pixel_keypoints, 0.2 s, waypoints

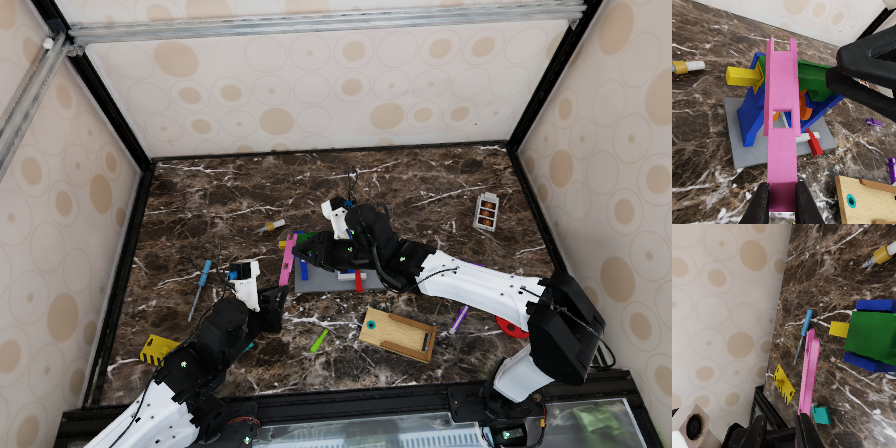R -71 56 809, -86 0 50, 48 29 83, 18. L -118 139 817, 44 -45 78, 86 -4 -51, 18. Camera 927, 0 -54 -84

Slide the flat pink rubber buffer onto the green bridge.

R518547507461543507473550512 L408655499448599502441597492
